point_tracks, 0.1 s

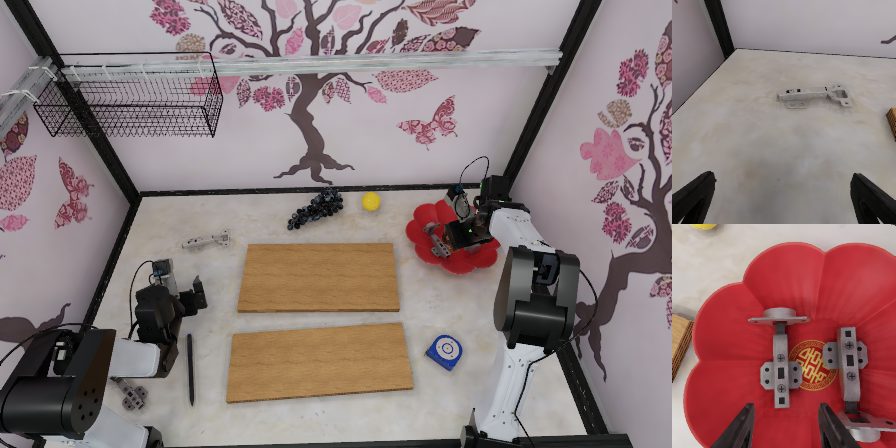R 302 31 1009, -21 18 96, 93 -26 25, 45. L -380 143 937, -20 -46 86, 98 -13 16, 94. Camera 891, -1 -63 -77
0: (479.4, 228.0, 0.894)
1: (442.3, 239.4, 1.001)
2: (464.0, 232.8, 1.017)
10: (168.2, 317.3, 0.833)
11: (201.3, 280.1, 0.946)
12: (151.8, 287.4, 0.928)

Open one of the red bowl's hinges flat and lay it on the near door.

0: (479.2, 228.1, 0.896)
1: (441.5, 241.8, 1.000)
2: (462.1, 235.1, 1.019)
